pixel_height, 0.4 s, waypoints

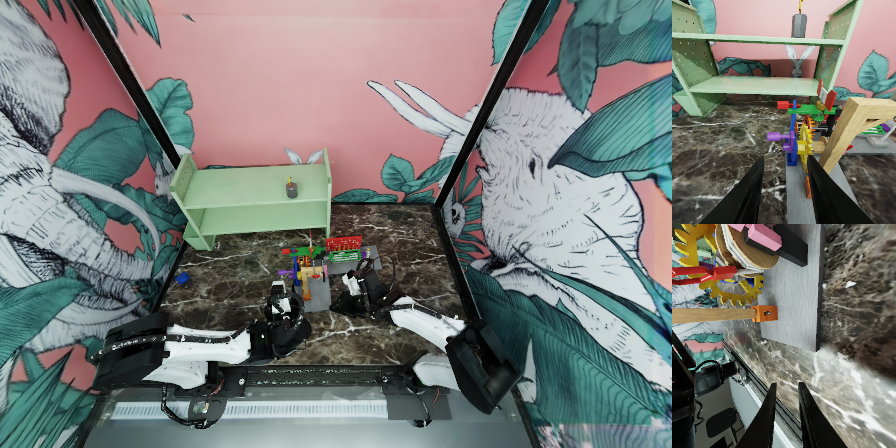R 15 817 305, -71 70 12, 70 71 3, 20. L -141 733 334, -9 16 98, 99 -5 10, 43. Camera 891, 2 77 63, 100 -2 0

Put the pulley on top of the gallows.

R335308074500500500499 L270282148494490498504
